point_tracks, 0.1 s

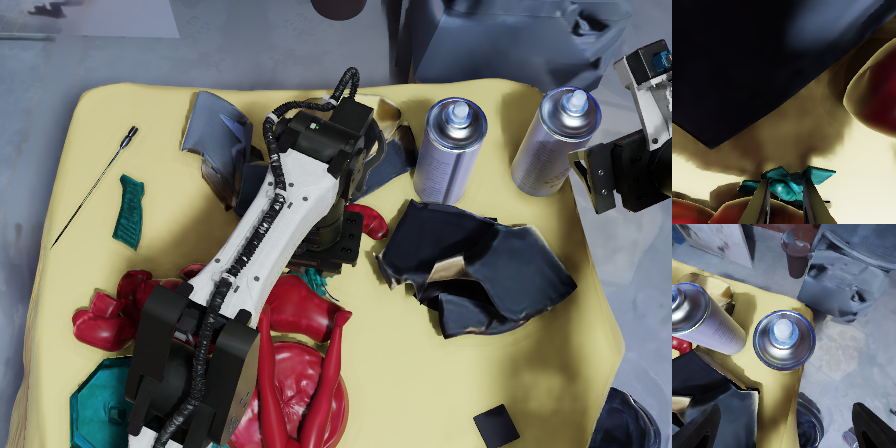R 289 -83 838, -28 -31 91, 91 -37 16, 93. L -26 52 987, -4 51 86, 99 15 -4, 23. Camera 953, 0 -37 -93
0: (697.2, 172.5, 0.729)
1: (569.8, 163.2, 0.829)
2: (664.1, 124.0, 0.847)
10: (316.4, 215.8, 0.884)
11: (331.7, 269.9, 0.986)
12: (296.7, 264.5, 0.988)

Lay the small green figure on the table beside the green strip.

0: (697.3, 172.5, 0.729)
1: (569.4, 163.4, 0.829)
2: (664.5, 123.8, 0.847)
10: (313.5, 215.9, 0.888)
11: (324.0, 268.8, 0.991)
12: (297.0, 265.5, 0.991)
